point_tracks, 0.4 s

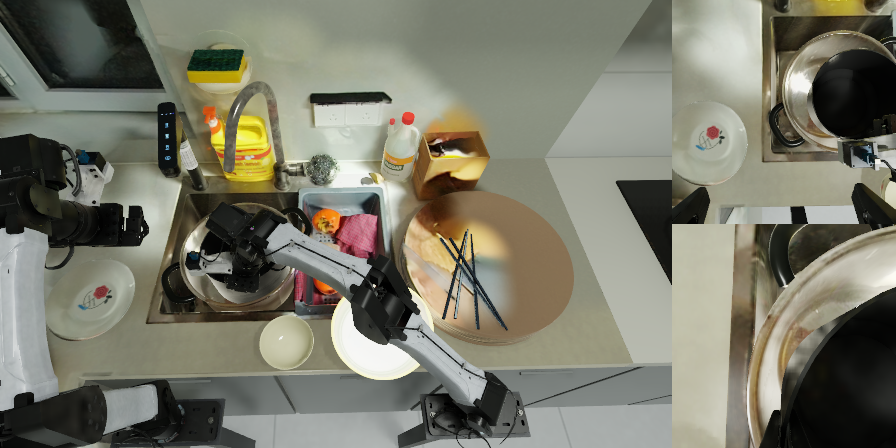R -230 137 860, -44 56 71, -7 -80 59, 6. L -385 11 666, -3 12 99, 100 -2 3, 95. Camera 1059, 1 -54 -84
0: (248.7, 258.5, 0.775)
1: (233.6, 289.9, 0.852)
2: (234.7, 279.6, 0.868)
10: (70.5, 221.5, 0.547)
11: (149.4, 229.8, 0.667)
12: (83.0, 231.1, 0.664)

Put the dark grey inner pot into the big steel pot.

0: (248.6, 265.6, 0.826)
1: (232.3, 291.6, 0.905)
2: (232.8, 283.9, 0.916)
